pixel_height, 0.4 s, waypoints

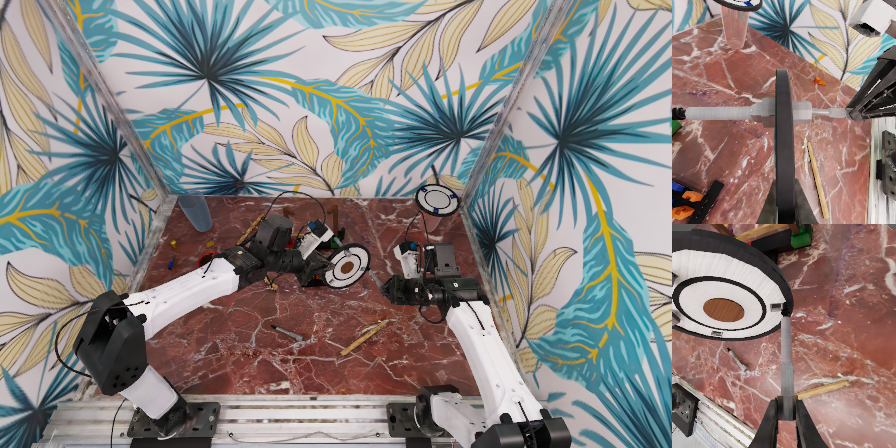R 141 716 366, -52 75 40, 85 48 20, 14. L -4 692 422, 82 52 23, 42 -29 -86, 9. Camera 911, 2 78 63, 100 -2 0

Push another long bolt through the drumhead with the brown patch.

R384292196498499504486 L329265217500500501491
